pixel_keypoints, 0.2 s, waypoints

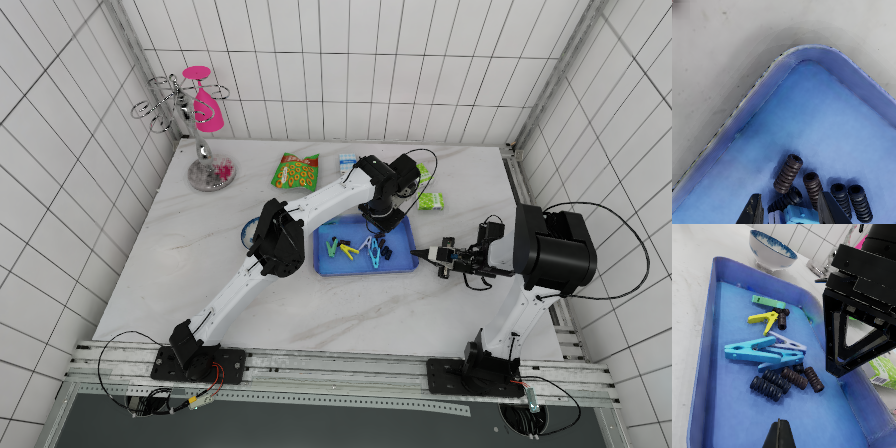R 204 75 899, -93 -14 33, 19 -97 12, 0. L 126 5 943, 17 43 89, 69 59 -42, 32. Camera 833, -1 -57 -82

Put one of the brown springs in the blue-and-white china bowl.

R627558504578552510579542510 L545472506555515503538495507
